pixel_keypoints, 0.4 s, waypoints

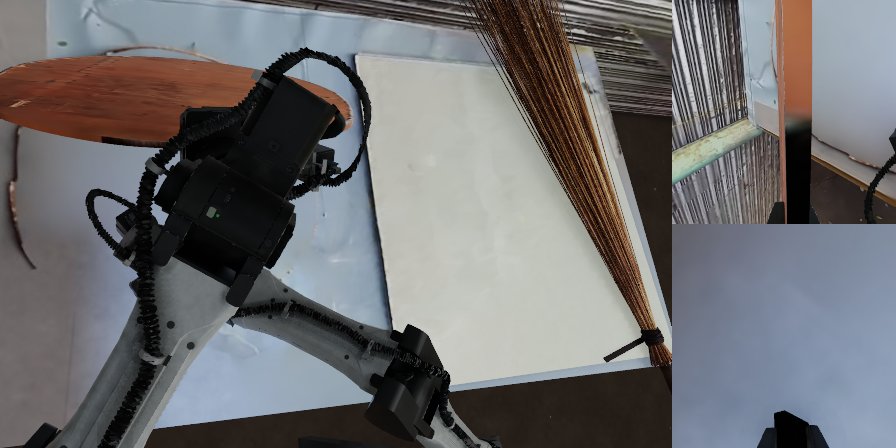R -270 81 834, -54 3 84, 68 -57 46, 15. L -137 -87 576, -38 -40 83, -10 92 39, 7. Camera 871, 34 -31 -89

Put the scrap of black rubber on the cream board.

R373575469337580473353561470 L395433500370390497370363502
